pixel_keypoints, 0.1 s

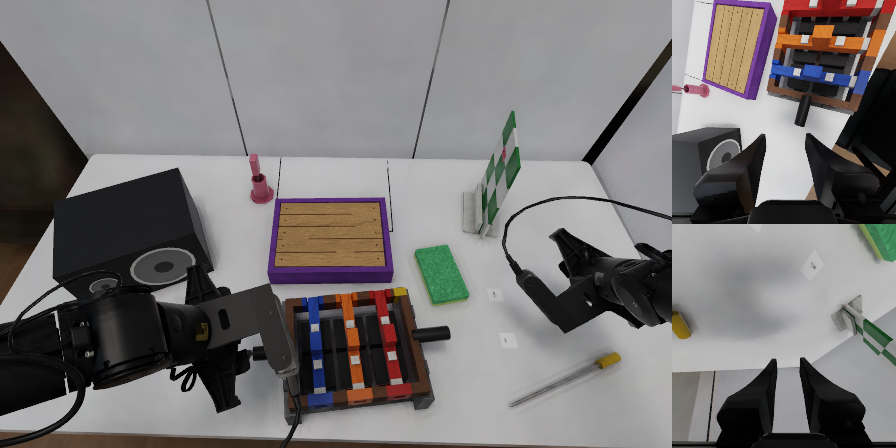R 388 80 613, 23 6 97, -60 -77 19, 29. L -128 143 500, 15 27 95, 32 90 -31, 50. Camera 637, 0 -61 -79

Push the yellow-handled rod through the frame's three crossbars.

R789596489770620478745578491 L368690492413730493408641495
